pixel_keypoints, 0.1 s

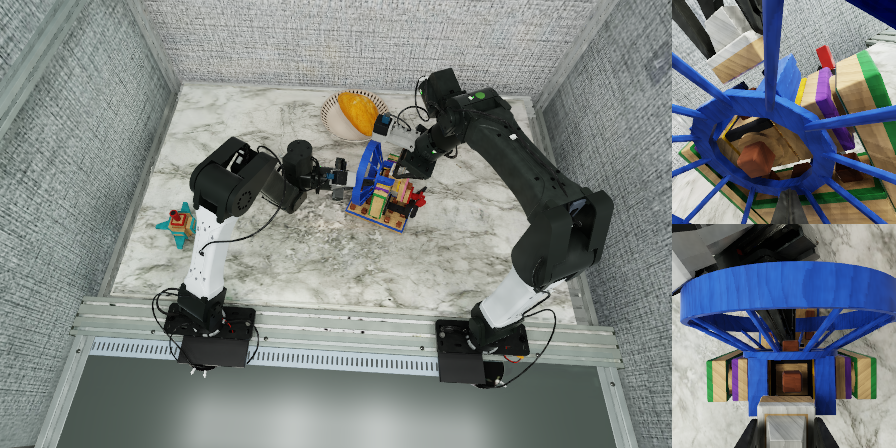R 140 -123 808, -42 27 87, 38 -81 44, 30. L 84 -100 898, 99 10 -2, -10 99 6, 0. Camera 865, 0 -46 -89

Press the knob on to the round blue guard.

R600375492562417502565407485 L485432500534445500534433500
